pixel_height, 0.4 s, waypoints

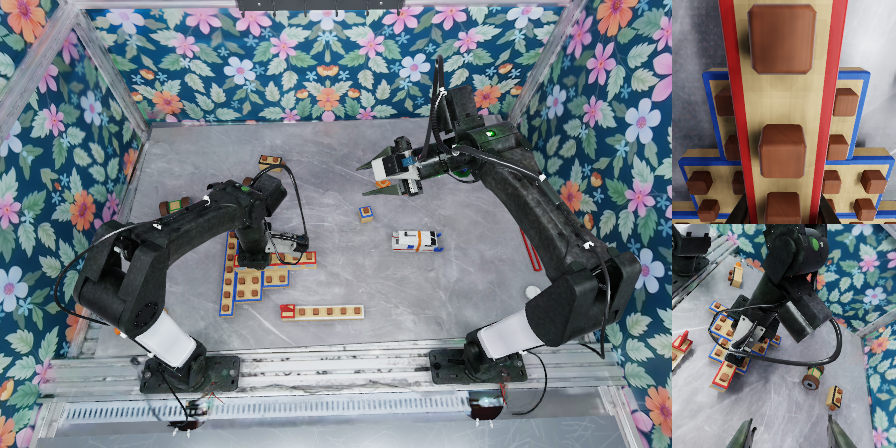R 62 549 422, -90 44 -2, -25 -50 83, 43. L -169 801 382, -1 100 -1, 4 -1 -100, 33. Camera 877, 1 86 51, 100 -1 0

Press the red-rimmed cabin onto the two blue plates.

R367180328500500500499 L260262070497499501467
